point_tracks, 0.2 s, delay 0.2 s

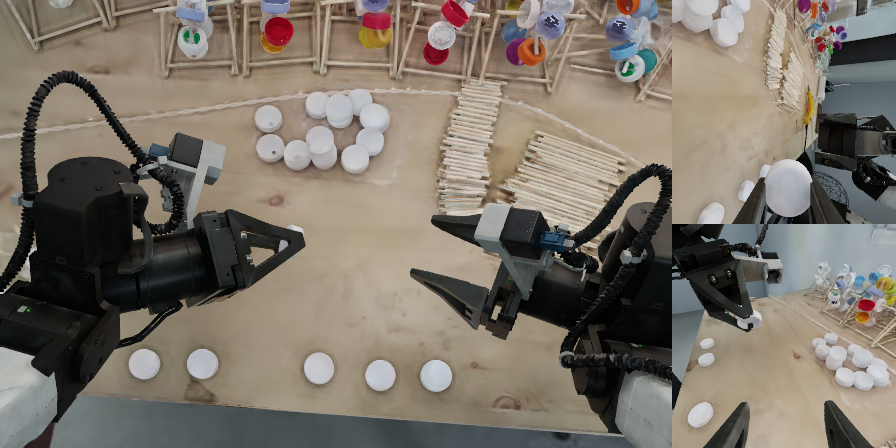R 92 24 594, -91 -31 29, 40 -86 32, 52. L -48 20 589, 85 -16 50, 45 -27 -85, 28. Camera 699, 0 -31 -95
0: (562.8, 293.9, 0.560)
1: (419.9, 284.0, 0.583)
2: (447.0, 216.4, 0.606)
10: (156.1, 270.9, 0.528)
11: (294.8, 239.7, 0.568)
12: (275.1, 251.8, 0.609)

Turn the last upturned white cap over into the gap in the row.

0: (593.5, 335.4, 0.569)
1: (453.8, 320.8, 0.608)
2: (479.7, 262.8, 0.633)
10: (157.2, 316.0, 0.501)
11: (280.9, 282.9, 0.580)
12: (250.0, 289.3, 0.607)
